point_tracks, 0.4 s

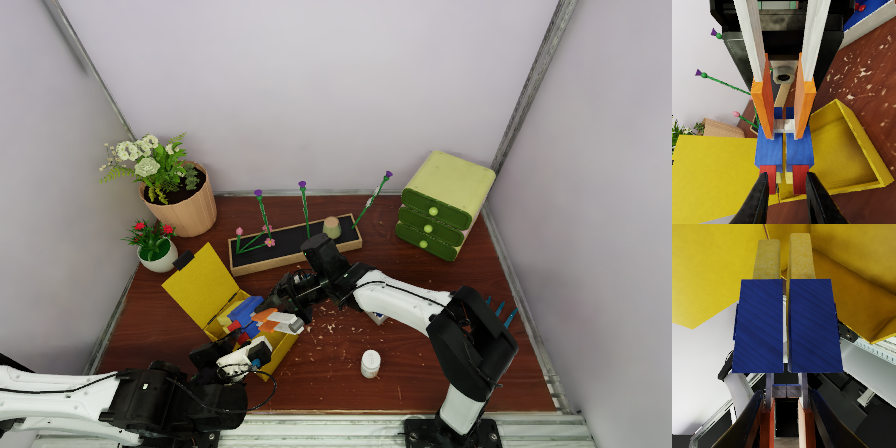R -153 197 728, -87 48 9, 49 85 22, 33. L -194 234 686, 25 -37 90, 48 85 22, 28. Camera 877, -2 -64 -77
0: (313.3, 290.0, 0.717)
1: (258.3, 306.1, 0.722)
2: (271.3, 325.4, 0.734)
10: (205.3, 387.2, 0.579)
11: (246.7, 348.9, 0.692)
12: (233.8, 330.5, 0.681)

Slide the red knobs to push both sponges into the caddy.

0: (313.3, 289.9, 0.717)
1: (262.3, 312.2, 0.726)
2: (267.3, 319.5, 0.730)
10: (202.9, 384.8, 0.590)
11: (244.2, 347.4, 0.703)
12: (231.5, 329.4, 0.692)
